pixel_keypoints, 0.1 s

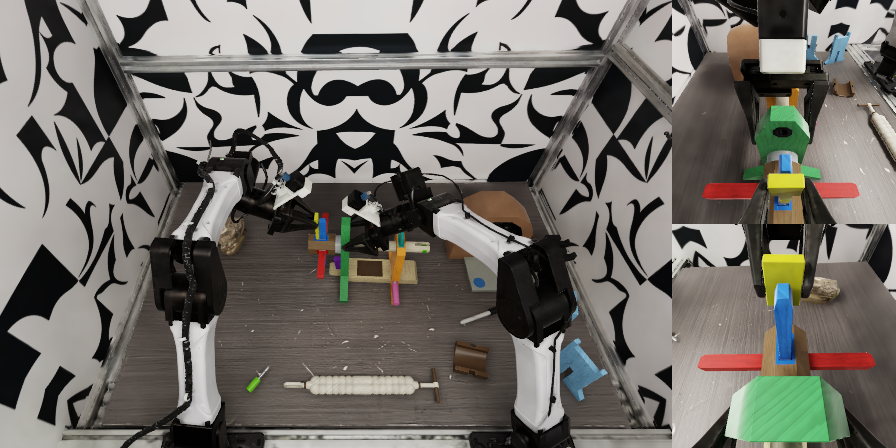R 29 27 893, -86 28 42, 5 -78 63, 64. L -53 -8 854, 91 30 28, -5 77 -64, 21. Camera 882, 0 -63 -78

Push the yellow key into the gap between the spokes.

R559496498511536504512500494 L425471502475502508477488497
